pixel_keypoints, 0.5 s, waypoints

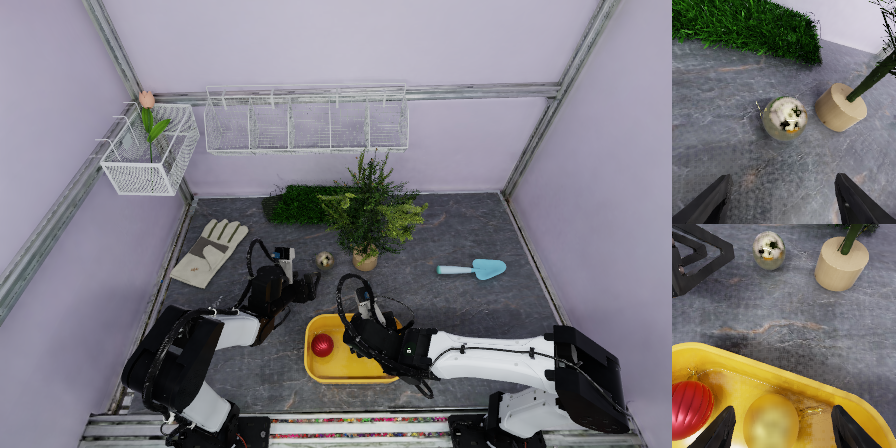R 67 238 817, -23 -10 97, 95 -26 20, 69. L -83 142 931, 46 -31 83, 87 -3 -49, 72. Camera 879, -1 -64 -77

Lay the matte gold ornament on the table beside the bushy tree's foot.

R538696544504675537539657540 L444609500485578498456576502
